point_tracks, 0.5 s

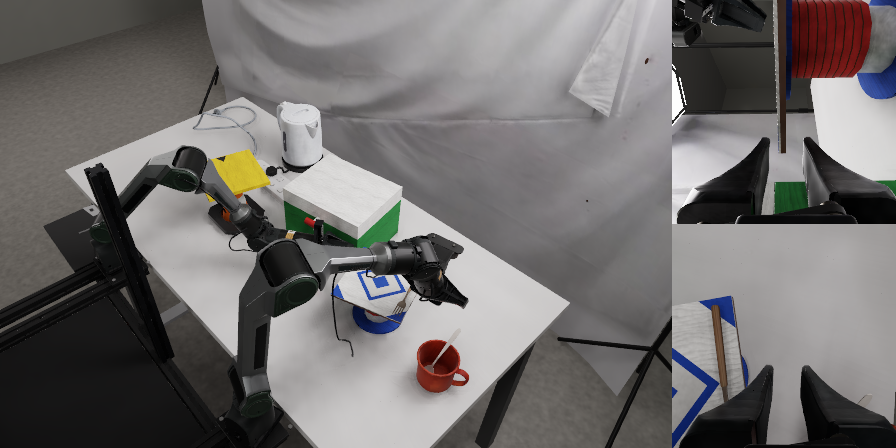R 209 147 1144, 28 40 87, 78 44 -45, 22. L 26 68 1297, 97 16 -17, 0 73 68, 26. Camera 1037, 0 -74 -68
0: (426.9, 275.5, 1.039)
1: (425.8, 288.3, 1.153)
2: (442.7, 298.1, 1.134)
10: (299.1, 244.0, 1.317)
11: (346.6, 258.8, 1.312)
12: (346.9, 245.6, 1.281)

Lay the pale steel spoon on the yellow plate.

0: (430.7, 299.8, 1.007)
1: (437.1, 308.4, 1.120)
2: (453.4, 320.7, 1.096)
10: (299.1, 243.9, 1.317)
11: (346.6, 258.8, 1.312)
12: (346.9, 245.5, 1.281)
